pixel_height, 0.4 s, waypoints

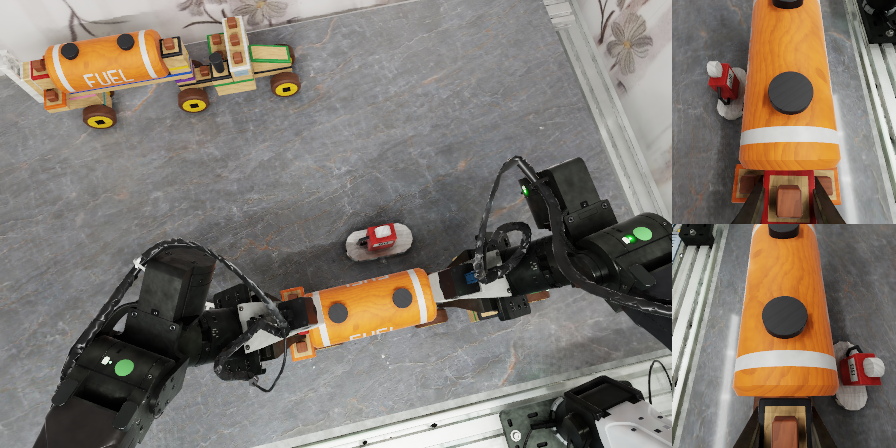R 141 616 81, -71 69 -13, -22 -4 97, 31. L -55 617 38, 70 70 15, 20 1 -98, 31. Camera 759, 0 96 27, 100 0 0

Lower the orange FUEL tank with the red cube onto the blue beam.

R444291134495501497469 L292323134497500501469
